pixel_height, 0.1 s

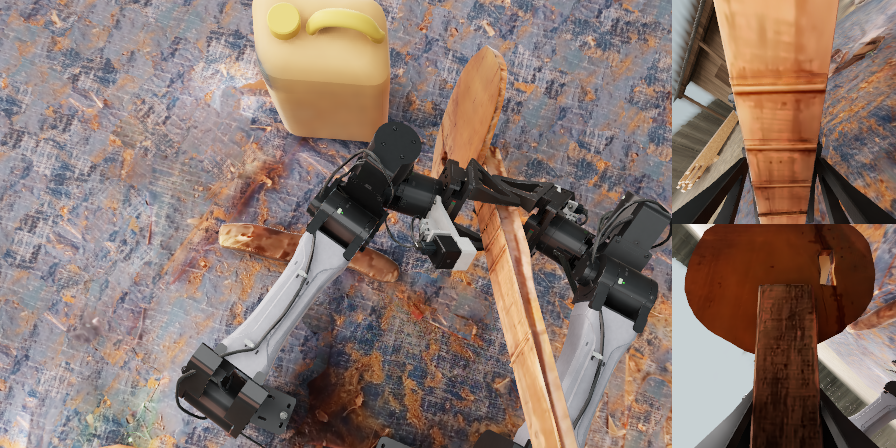R 215 835 150, -76 28 58, -25 70 -67, 51. L 209 792 109, 95 13 -30, -30 70 -65, 73. Camera 1137, 0 99 13, 100 0 0

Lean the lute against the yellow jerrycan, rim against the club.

R492198303501500499459 L496219337499496501457
